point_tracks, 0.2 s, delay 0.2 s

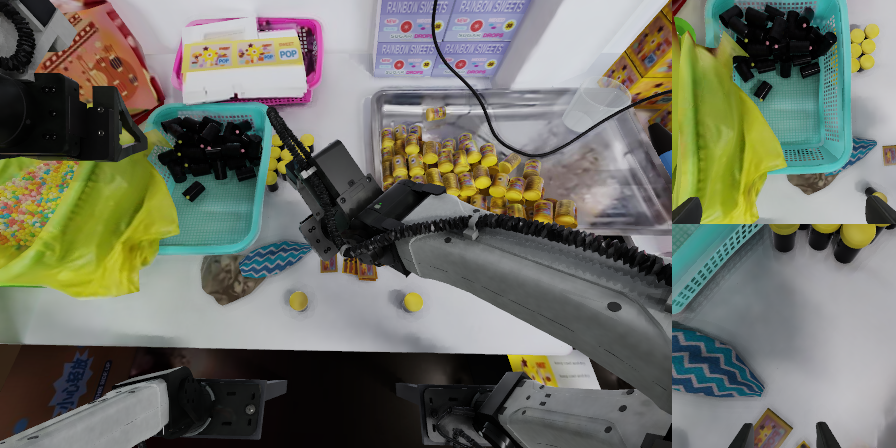R -24 1 518, -33 0 94, 75 -60 27, 37. L -269 -93 330, 3 -3 100, 100 1 -3, 94. Camera 554, -2 -44 -90
0: (347.3, 224.1, 0.405)
1: (309.7, 234.3, 0.511)
2: (334.6, 214.8, 0.526)
10: (-47.3, 97.4, 0.210)
11: (145.2, 140.8, 0.328)
12: (45.3, 140.4, 0.332)

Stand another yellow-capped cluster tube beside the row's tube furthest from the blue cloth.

0: (344.2, 156.0, 0.476)
1: (307.7, 180.6, 0.575)
2: (327.1, 162.6, 0.594)
10: (-47.5, 97.3, 0.210)
11: (145.1, 140.7, 0.328)
12: (45.2, 140.3, 0.331)
